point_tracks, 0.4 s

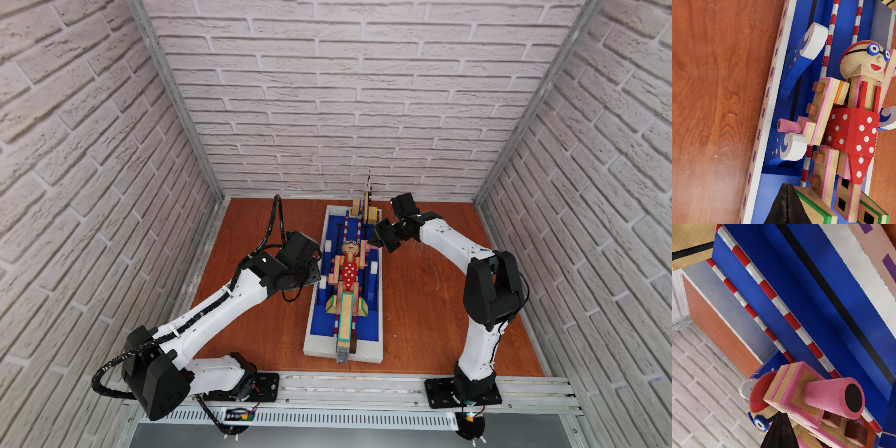R 116 59 922, -60 27 76, 45 89 3, 0. L -76 144 786, 22 17 96, 94 -29 -17, 0. Camera 890, 1 -63 -78
0: (396.9, 232.5, 0.832)
1: (368.7, 238.7, 0.922)
2: (371.3, 243.9, 0.923)
10: (294.4, 273.8, 0.671)
11: (312.9, 272.8, 0.784)
12: (306.6, 274.6, 0.788)

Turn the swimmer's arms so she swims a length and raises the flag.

0: (393.8, 233.5, 0.868)
1: (367.3, 244.6, 0.952)
2: (370.5, 249.4, 0.951)
10: (294.4, 273.9, 0.671)
11: (312.9, 272.9, 0.784)
12: (306.5, 274.6, 0.788)
